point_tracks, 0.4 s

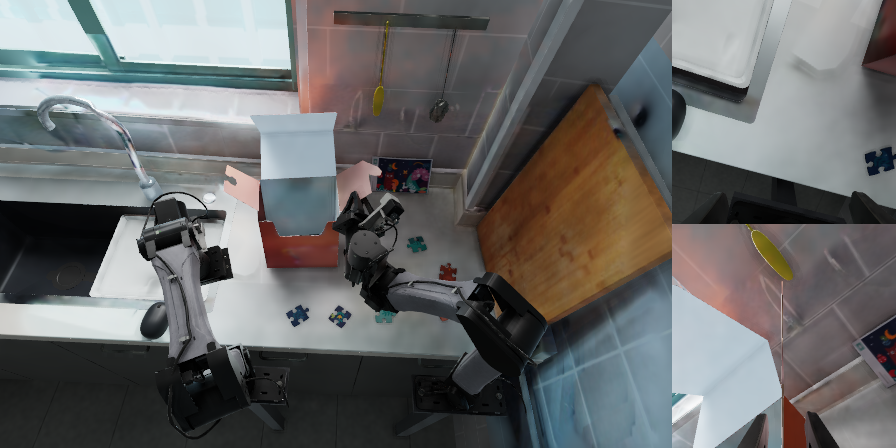R 52 -57 883, 3 -85 52, 74 37 56, 24. L -278 117 859, 0 36 93, 96 -27 11, 73. Camera 967, 2 -54 -84
0: (358.7, 245.3, 0.820)
1: (351.8, 194.8, 0.871)
2: (365.5, 202.7, 0.895)
10: (191.7, 262.1, 0.747)
11: (231.1, 270.9, 0.864)
12: (189.3, 283.0, 0.854)

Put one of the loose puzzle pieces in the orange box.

0: (359.0, 252.3, 0.812)
1: (351.8, 200.8, 0.862)
2: (365.9, 208.7, 0.887)
10: (222.0, 269.9, 0.780)
11: (244.4, 274.6, 0.905)
12: (202.1, 279.0, 0.880)
